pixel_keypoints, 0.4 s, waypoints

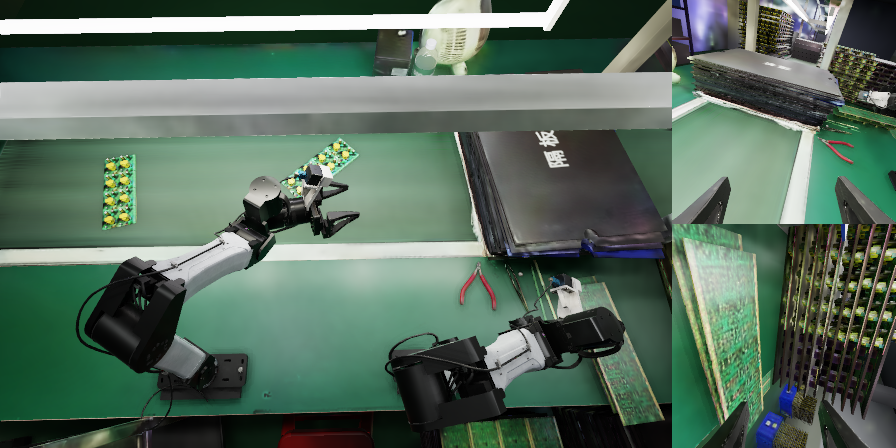R 557 217 689, 90 6 43, 41 -43 -81, 52. L 26 -49 722, 96 -20 20, 28 79 -55, 78. Camera 859, 0 -40 -92

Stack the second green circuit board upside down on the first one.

R731664504743662513782653509 L458482500520494497506441503
